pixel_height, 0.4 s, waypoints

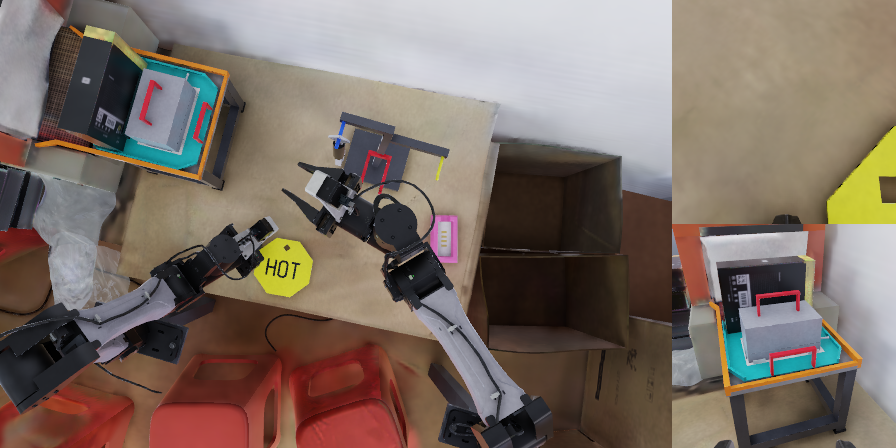R -63 708 112, -85 10 52, 52 0 86, 45. L -160 992 36, 57 71 42, 58 1 -81, 0. Camera 1010, 0 100 6, 100 0 0

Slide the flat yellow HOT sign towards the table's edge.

R298181302500500500499 L266236013500501499500
